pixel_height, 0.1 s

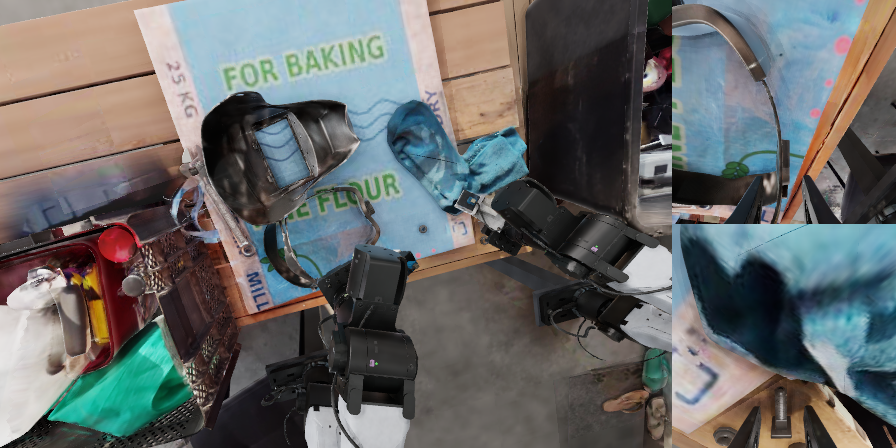R 381 607 -100, 0 100 0, 45 0 89, 32. L 71 533 -198, -1 100 -1, 50 0 -87, 30. Camera 623, 10 98 -18, 99 -10 0

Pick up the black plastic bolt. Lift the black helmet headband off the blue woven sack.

R486217007499500499499 L344277086500499500499
